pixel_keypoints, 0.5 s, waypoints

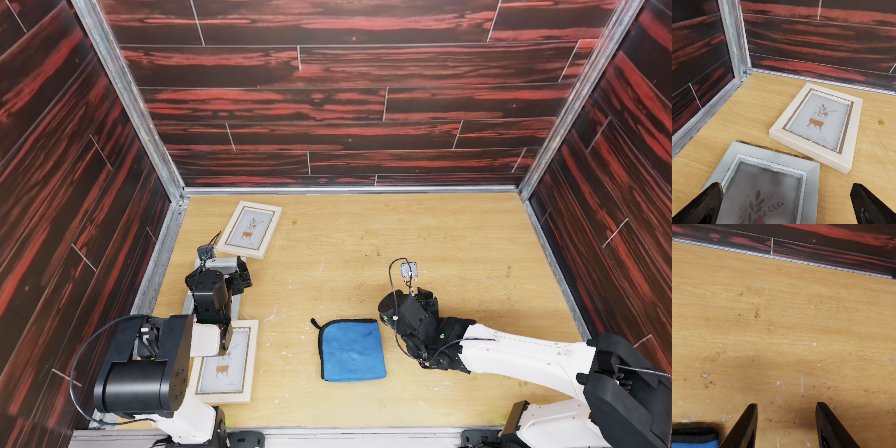R 170 161 851, 7 -33 94, 99 -11 -11, 40. L -292 105 930, -22 -52 82, 97 -23 12, 90. Camera 899, 0 -63 -77

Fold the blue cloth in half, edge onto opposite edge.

R489686462486675474515668469
